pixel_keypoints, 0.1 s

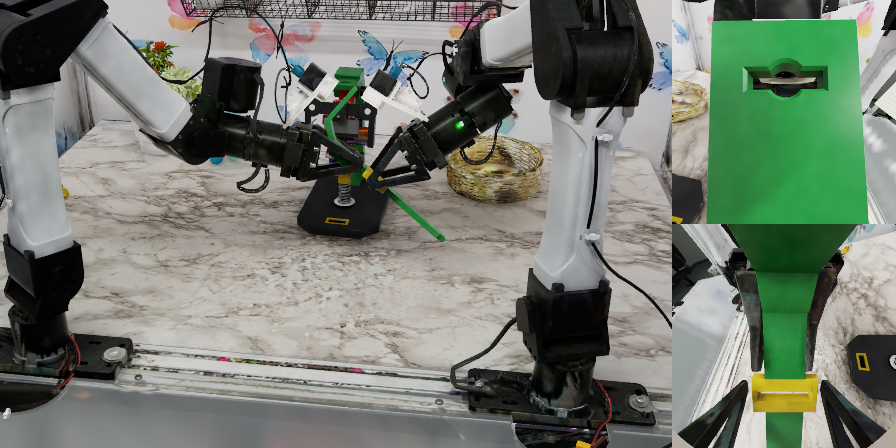R 55 -66 1066, -83 54 16, 5 -22 98, 74. L 24 -85 1064, 98 20 -1, -5 22 -97, 36. Camera 617, 0 -88 -48

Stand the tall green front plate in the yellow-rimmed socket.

R627345497551429495551412499 L431378500517409505519402495
